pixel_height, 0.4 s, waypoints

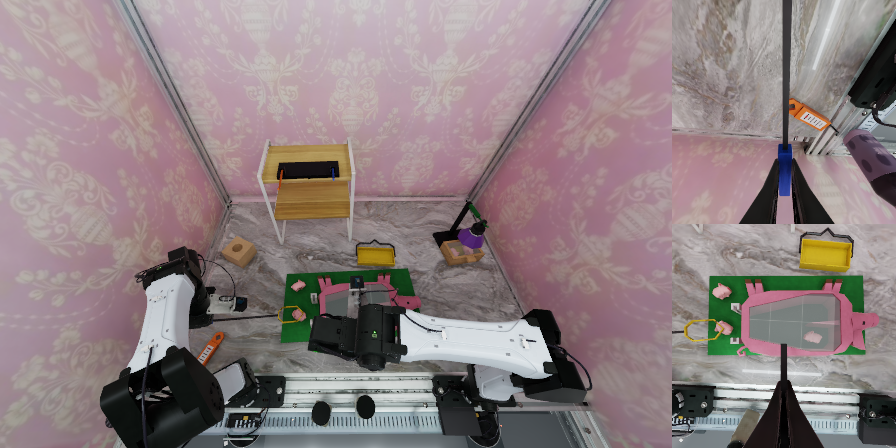R 50 605 176, -2 89 46, 100 0 4, 6. L -367 670 206, -20 98 -8, 17 -5 -98, 13. Camera 797, 0 77 63, 100 0 0

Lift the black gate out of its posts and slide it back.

R356323192500500500494 L207312127505502497487
